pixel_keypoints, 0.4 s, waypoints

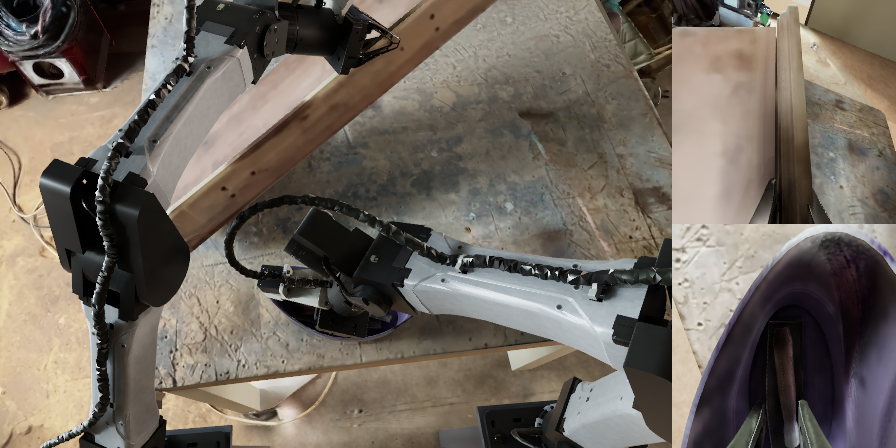R -10 122 666, -29 36 89, 15 -90 42, 25. L 69 -249 619, 88 -10 47, 40 68 -62, 18. Camera 705, -3 -43 -90

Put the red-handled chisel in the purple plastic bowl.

R522576419492633433496590432 L476234467567260462561247443
